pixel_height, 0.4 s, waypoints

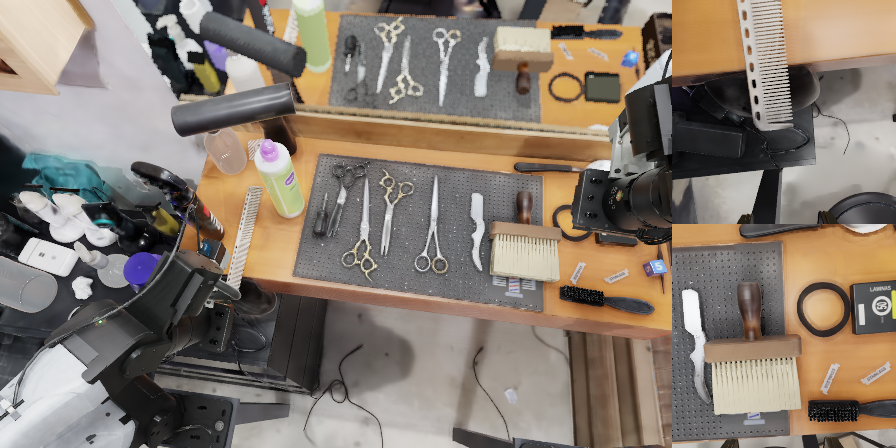R 295 523 232, 8 94 34, 98 -1 -21, 40. L -234 658 135, 6 94 33, 97 2 -23, 30. Camera 714, -7 92 39, 100 7 0

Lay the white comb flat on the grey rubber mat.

R594210191500500500501 L229282046497492497516
